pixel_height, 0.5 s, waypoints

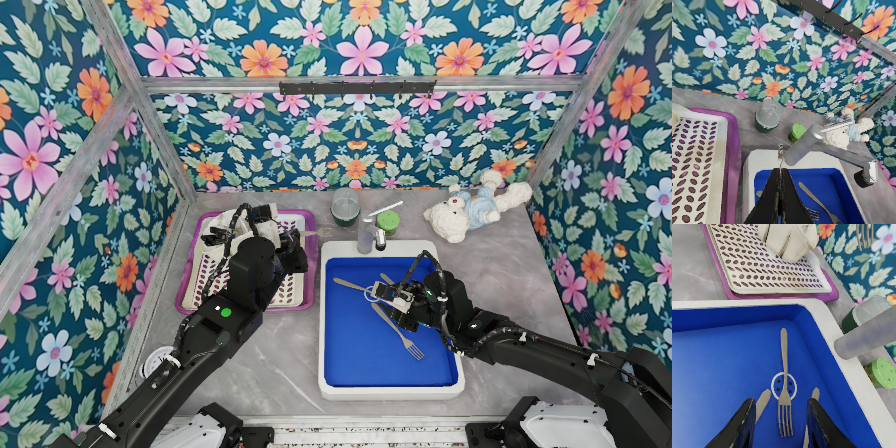R 110 756 388, -66 52 55, 37 -41 83, 37. L -88 586 444, 29 26 92, 90 -40 -17, 2. Camera 892, -1 78 63, 100 1 0

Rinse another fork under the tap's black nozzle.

R389304111472526493501 L273210341480464507498
